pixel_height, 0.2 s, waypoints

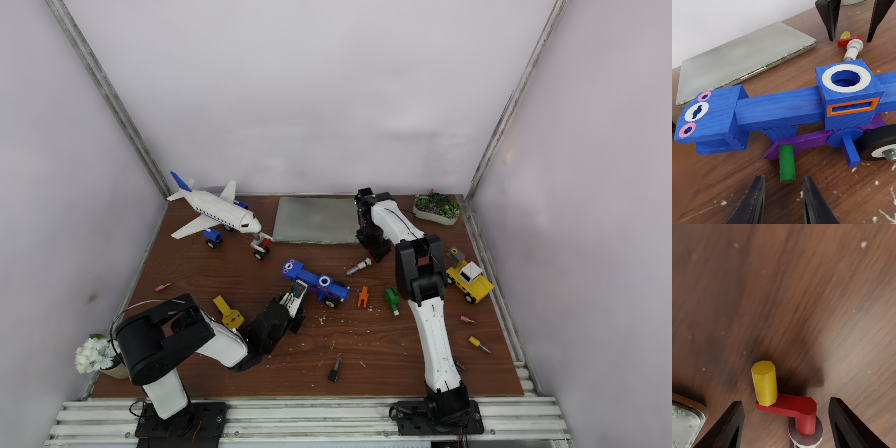R 125 870 585, 6 100 4, 51 0 -86, 61. L -103 847 415, 36 39 85, 86 21 -46, 29. Camera 896, 0 78 63, 100 -1 0

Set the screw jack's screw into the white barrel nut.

R372254018500499499501 L299297049500500500501
